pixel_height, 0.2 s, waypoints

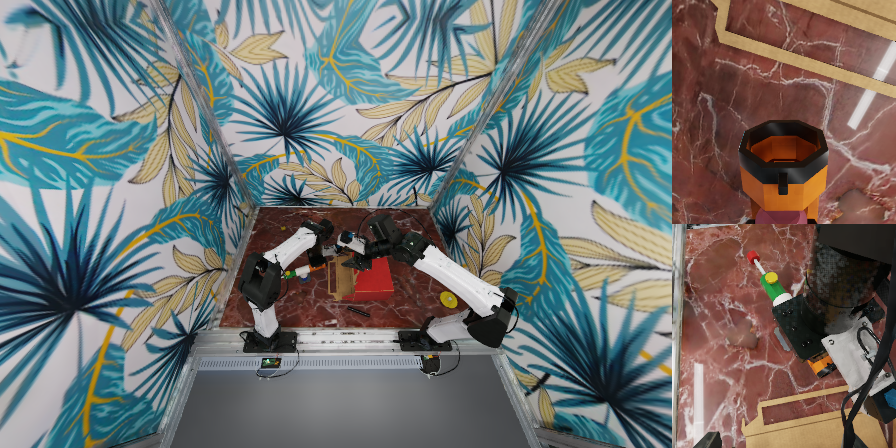R 45 595 328, -75 65 13, 16 0 99, 55. L -74 776 394, -1 100 0, 34 0 -94, 20. Camera 890, 1 78 63, 100 -2 0

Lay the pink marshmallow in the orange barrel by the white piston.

R346257295500500500501 L317265102501498499494
